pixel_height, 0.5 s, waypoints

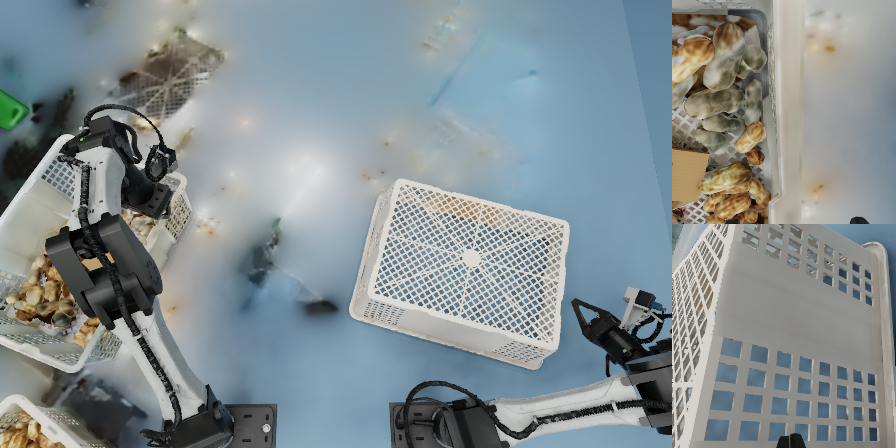R 539 925 171, -37 43 82, 68 73 -7, 0. L -381 853 360, 1 100 -1, 94 -1 -35, 47. Camera 1059, 1 93 36, 100 -1 0

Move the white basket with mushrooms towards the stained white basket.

R578304134500500500500 L169223133499500499501
